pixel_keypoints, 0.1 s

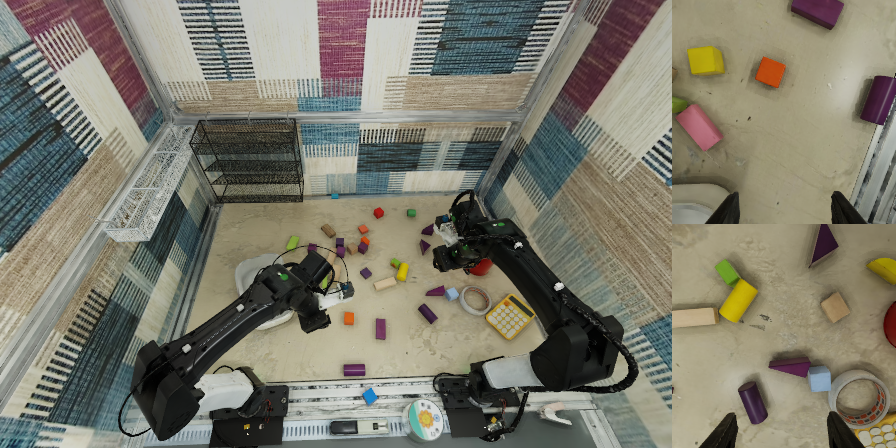R 315 111 820, -6 37 93, 97 -20 15, 55. L -39 242 752, 30 53 79, 31 73 -61, 54. Camera 889, -1 -63 -78

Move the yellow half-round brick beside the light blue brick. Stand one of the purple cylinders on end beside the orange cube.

R628523550601551538615543540 L479624500494664503487629496
